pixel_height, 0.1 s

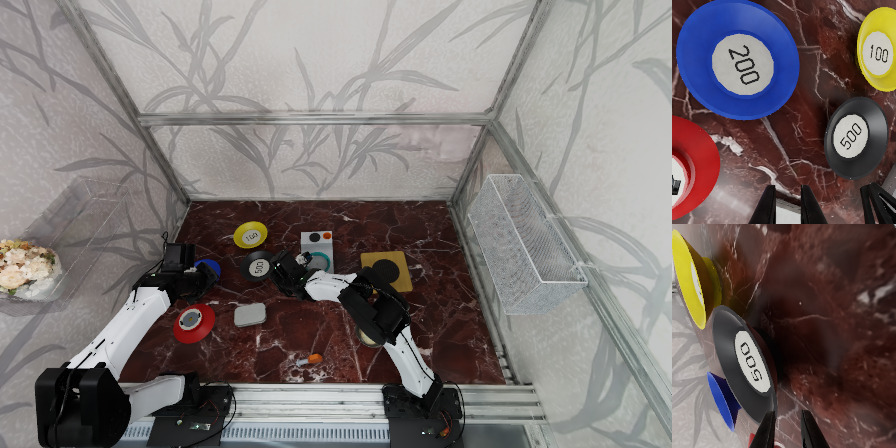R -211 861 465, -56 68 47, 52 73 -44, 19. L -386 782 406, 1 87 49, 68 -36 63, 15. Camera 905, -1 78 63, 100 1 0

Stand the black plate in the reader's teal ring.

R272275048502500502499 L211282123500500500501
